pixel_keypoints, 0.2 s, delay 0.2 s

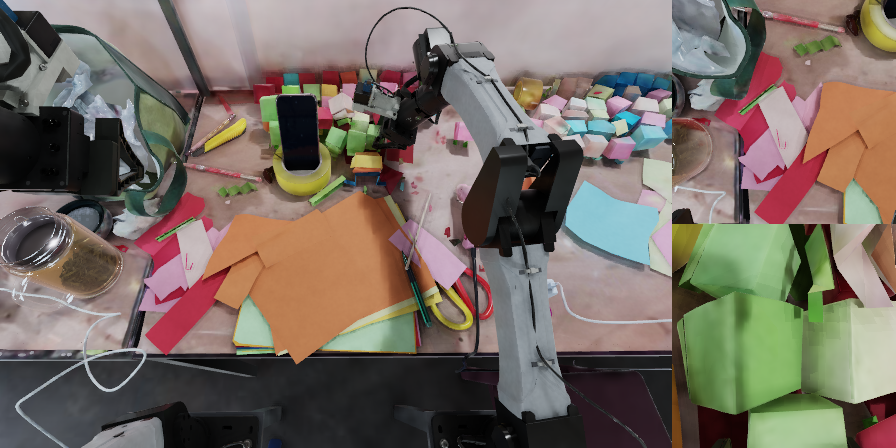R 95 -194 694, -49 21 84, 22 -91 36, 48. L -258 -57 331, -1 3 100, 100 1 1, 92. Camera 571, 1 -47 -88

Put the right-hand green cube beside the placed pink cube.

R581329506540388506546355503 L130366500310421500203419500
